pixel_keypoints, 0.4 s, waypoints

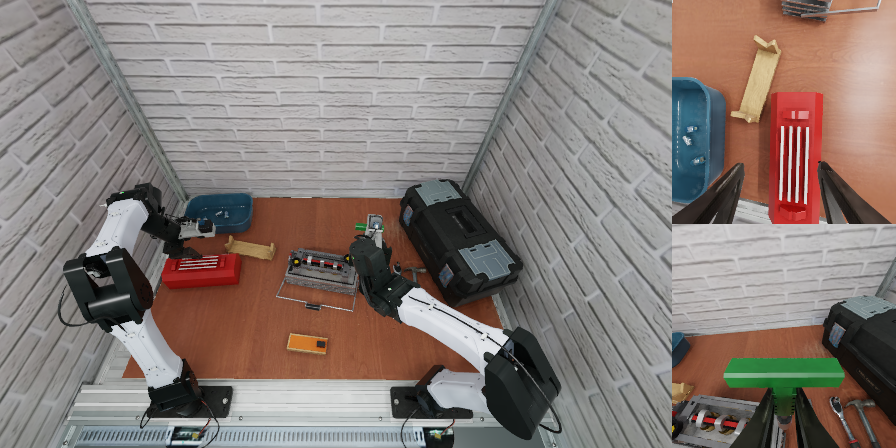R 88 37 801, 5 -53 84, 100 10 0, 19. L -415 66 886, 38 44 81, 9 86 -51, 62. Camera 886, 1 -64 -77

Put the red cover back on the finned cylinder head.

R550585541538574558544573559 L324514507354556511358524506
